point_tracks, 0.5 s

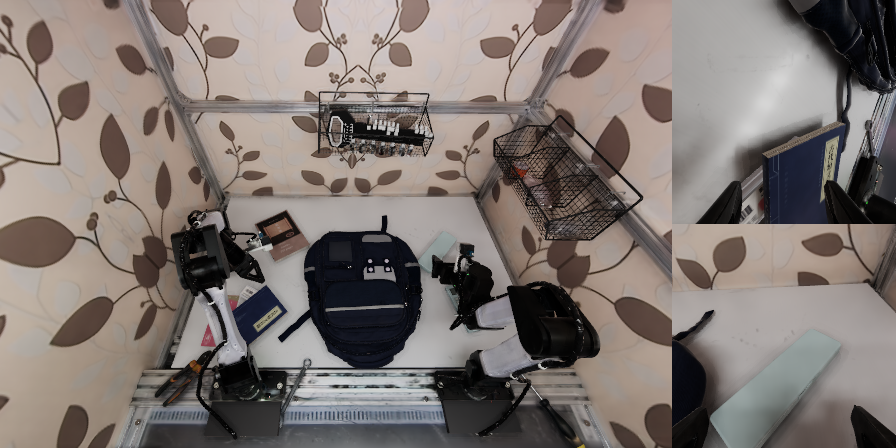R 376 115 922, -1 -54 84, 100 4 4, 93. L -252 175 906, 60 71 36, 46 5 -89, 53. Camera 880, 0 -64 -77
0: (463.4, 284.9, 0.821)
1: (432.2, 258.2, 0.919)
2: (465.7, 259.3, 0.924)
10: (231.8, 252.7, 0.863)
11: (261.4, 280.1, 0.873)
12: (256.6, 275.1, 0.938)

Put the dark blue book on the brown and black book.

0: (463.4, 284.9, 0.821)
1: (432.2, 258.1, 0.919)
2: (465.8, 259.2, 0.924)
10: (235.6, 259.0, 0.898)
11: (264.1, 285.1, 0.895)
12: (260.8, 281.9, 0.961)
